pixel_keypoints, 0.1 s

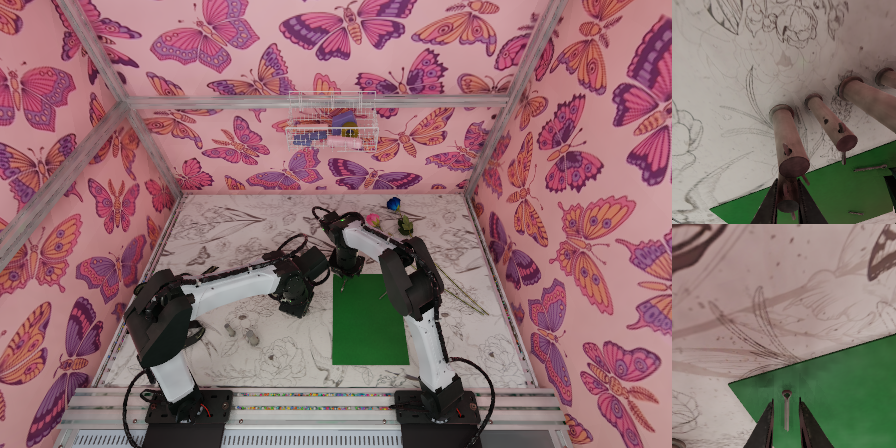R 31 165 967, 1 63 78, 94 26 -22, 18. L -92 230 858, 9 53 84, 35 -81 47, 13. Camera 882, -1 -63 -78

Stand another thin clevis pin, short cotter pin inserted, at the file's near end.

R510546500503574501516581499 L456608500463630489459641494
